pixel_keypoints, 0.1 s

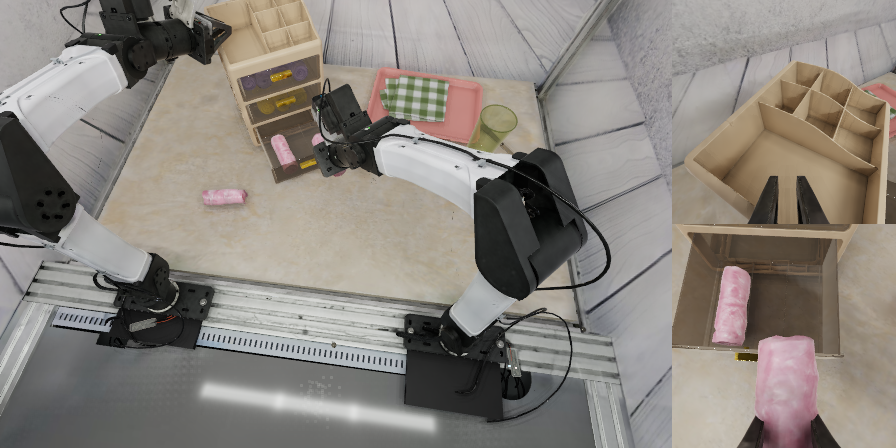R -13 -151 716, -29 -13 95, 88 -43 21, 26. L -225 -387 644, 55 -53 64, 80 55 -23, 13. Camera 708, 0 -42 -91

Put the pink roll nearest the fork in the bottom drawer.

R502353523481369525497360520 L338235522394227526385219524
